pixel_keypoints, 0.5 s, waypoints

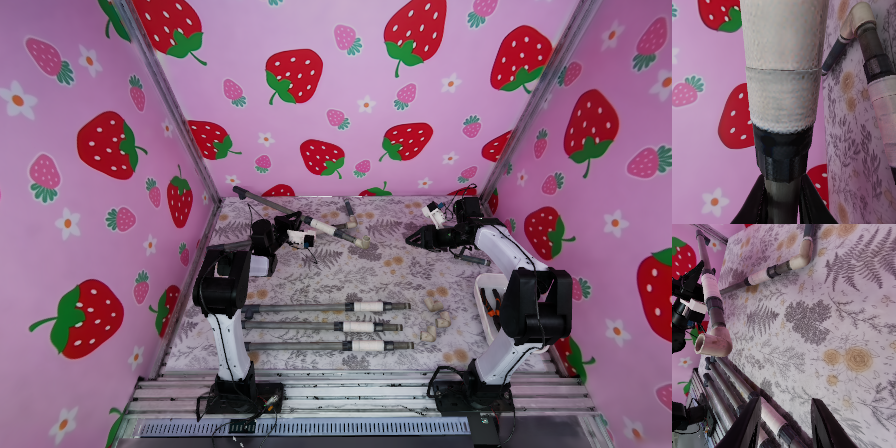R 243 56 898, -73 15 67, 68 23 69, 38. L -131 -25 1005, 51 -59 63, -2 73 69, 22. Camera 894, -2 -64 -77

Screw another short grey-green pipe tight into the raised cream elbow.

R621516551586513579594525554 L441514521463484503462478517
